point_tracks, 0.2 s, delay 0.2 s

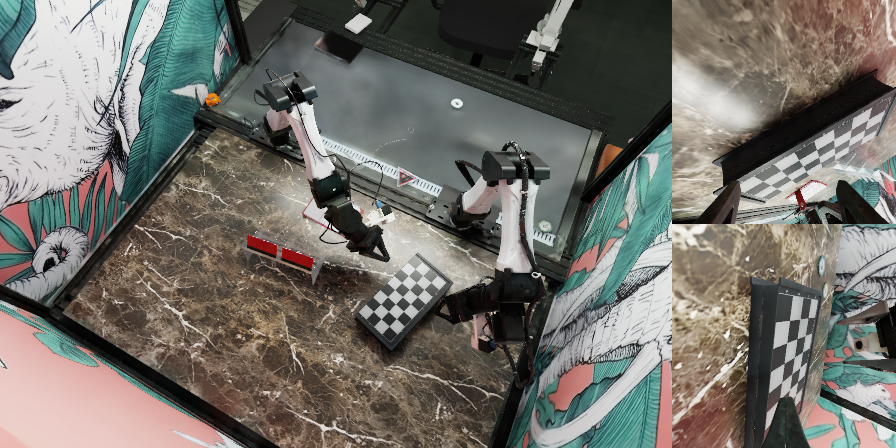R 126 87 1152, 71 64 29, 46 -11 -88, 0. L 279 203 1084, -46 30 83, -83 19 -53, 71. Camera 1150, -1 -45 -89
0: (352.2, 227.9, 1.117)
1: (382.4, 257.7, 1.161)
2: (386.7, 257.3, 1.143)
10: (486.6, 299.2, 0.984)
11: (436.8, 312.4, 1.060)
12: (462.4, 301.7, 1.108)

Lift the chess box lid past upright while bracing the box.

0: (352.1, 228.0, 1.117)
1: (382.3, 257.7, 1.161)
2: (386.6, 257.4, 1.143)
10: (495.1, 308.5, 1.029)
11: (440.1, 303.0, 1.066)
12: (449.1, 311.1, 1.119)
